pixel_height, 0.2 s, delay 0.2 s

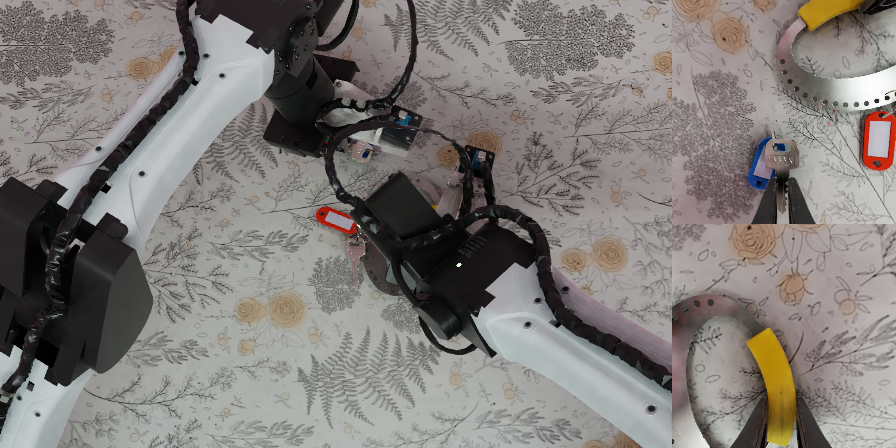R 117 738 131, 10 94 32, 95 -1 -30, 19. L 11 720 250, 37 92 -14, -39 2 -92, 7. Camera 753, 1 98 21, 100 -1 0

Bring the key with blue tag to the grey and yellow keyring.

R440252014500500500496 L347147025501513496495
